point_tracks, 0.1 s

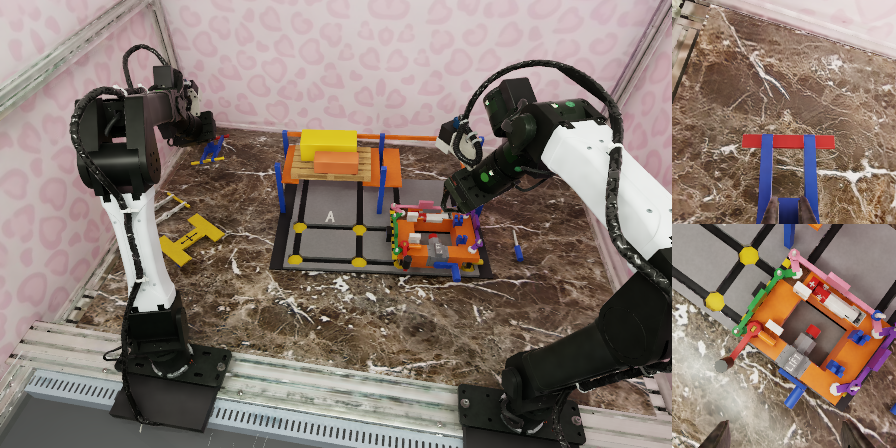R 220 -43 734, -27 34 90, 83 -39 39, 60. L -319 -216 1033, 17 4 99, 97 -16 -16, 11. Camera 746, 0 -67 -74
0: (501.7, 168.9, 0.626)
1: (442.8, 208.3, 0.719)
2: (474.9, 191.7, 0.750)
10: (183.1, 124.6, 0.914)
11: (214.3, 136.5, 1.030)
12: (202.8, 138.9, 1.035)

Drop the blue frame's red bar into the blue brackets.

0: (481.1, 163.0, 0.624)
1: (422.1, 206.3, 0.708)
2: (450.7, 185.7, 0.748)
10: (184.0, 119.3, 0.880)
11: (216.7, 133.1, 0.995)
12: (209.3, 135.2, 0.999)
